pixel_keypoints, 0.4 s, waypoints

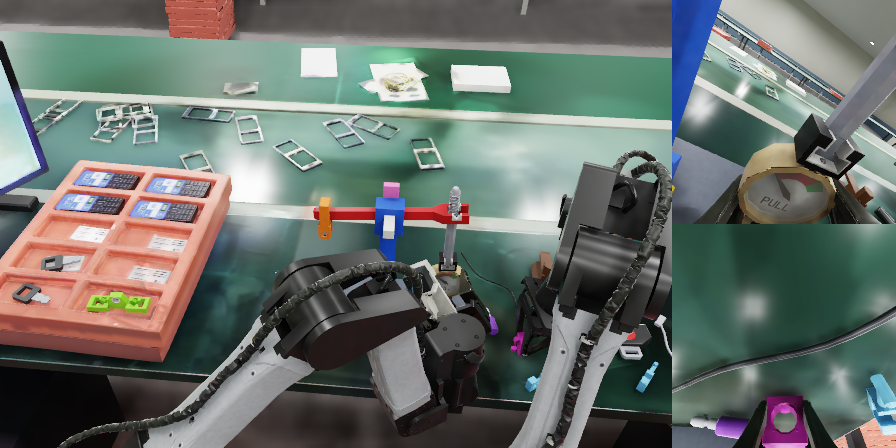R 288 180 892, -28 75 61, 5 64 -77, 25. L 168 91 894, 8 -66 74, 84 -36 -41, 58. Camera 730, 0 -76 -64

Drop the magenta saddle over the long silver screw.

R732584484688660473693675494 L615685500620583510598595491
